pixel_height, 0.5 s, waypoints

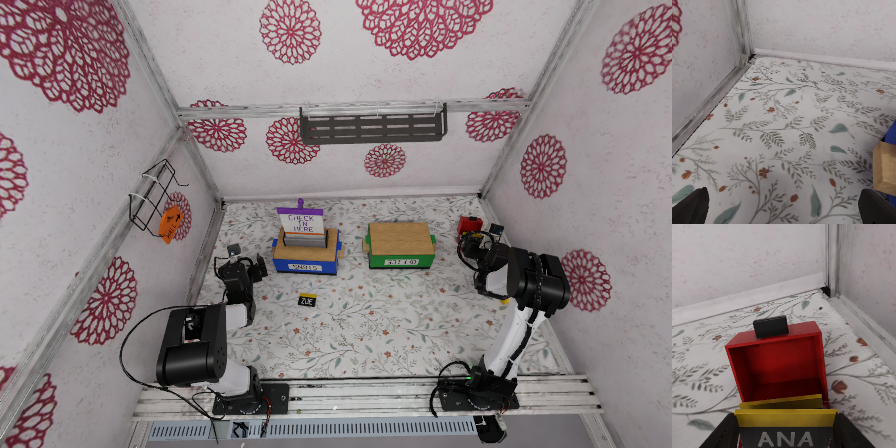R 485 828 606, 13 25 96, 97 18 -18, 57. L -331 788 497, -27 34 90, 96 1 28, 92. Camera 888, -2 77 64, 100 3 0

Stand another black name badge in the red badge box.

R475239055498500498494 L244261100500500500500
